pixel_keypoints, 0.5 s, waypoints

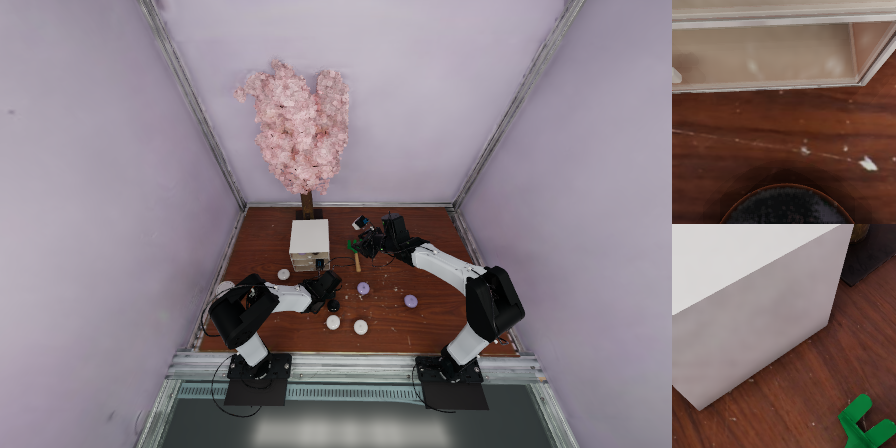R 84 67 859, -67 2 74, 56 -64 53, 47. L -61 246 921, 0 0 100, 100 0 0, 70. Camera 876, -1 -64 -77

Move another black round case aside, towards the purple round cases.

R548528500518533504525518497 L483603500493589500477589500
